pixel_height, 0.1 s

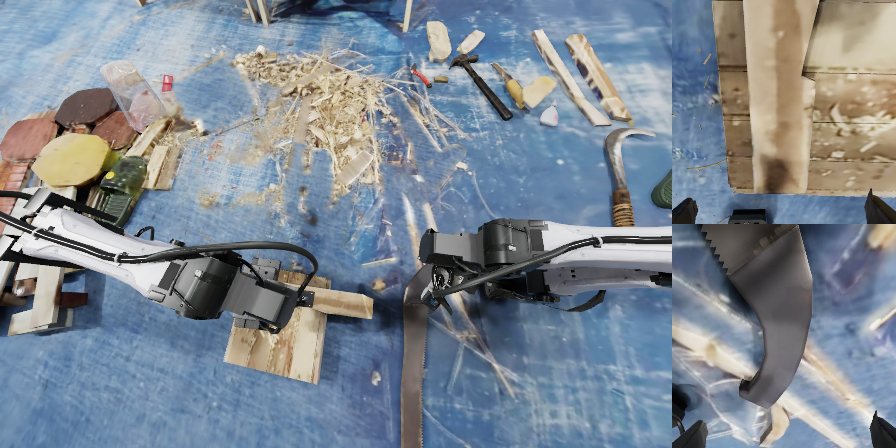R 243 606 89, -3 100 0, -80 -3 60, 92. L -168 549 26, 4 100 0, -12 0 -99, 91. Camera 730, -3 94 33, 100 3 0

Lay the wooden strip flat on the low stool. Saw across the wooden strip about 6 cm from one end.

done
